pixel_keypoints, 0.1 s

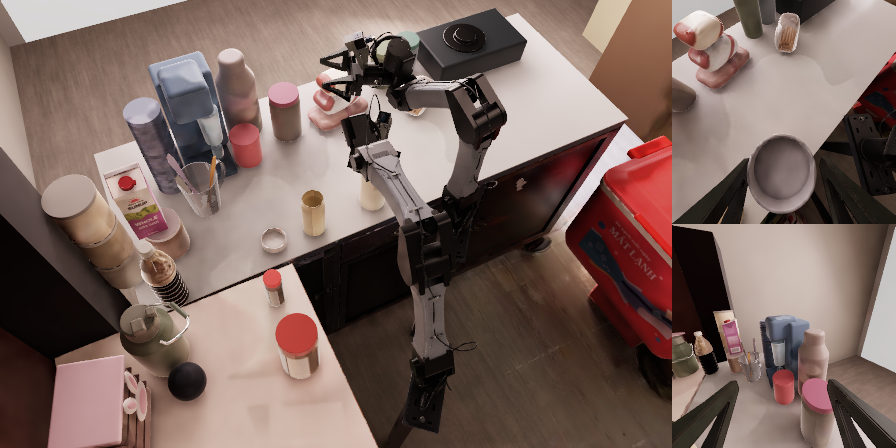R -26 -381 1306, -99 0 -11, -7 -82 56, 92. L 105 -163 1304, 24 -14 96, 94 28 -20, 72. Camera 1209, 0 -53 -85

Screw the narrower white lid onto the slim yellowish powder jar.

R530282488489312480479261476 L533402494557406495525393494
